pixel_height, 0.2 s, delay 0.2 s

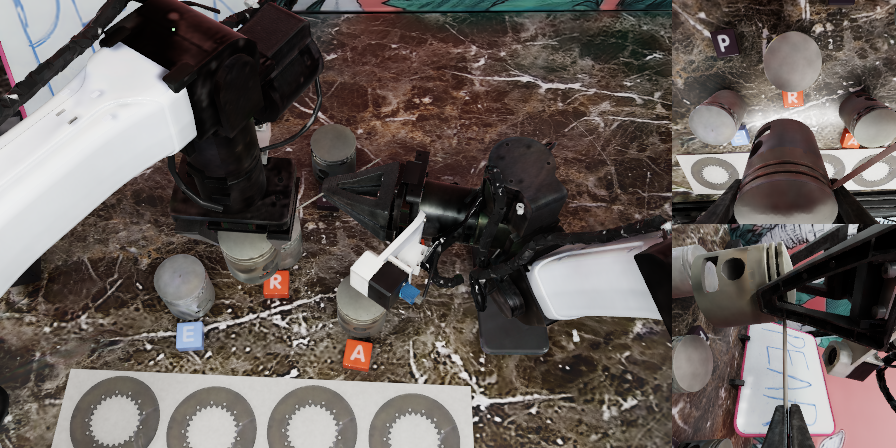R -11 559 341, -97 2 24, 1 -99 13, 2. L -97 553 288, 0 100 -2, 100 0 -9, 57. Camera 713, -2 88 48, 100 2 0

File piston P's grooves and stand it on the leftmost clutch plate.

R347183154506504499498 L247235160500515501459
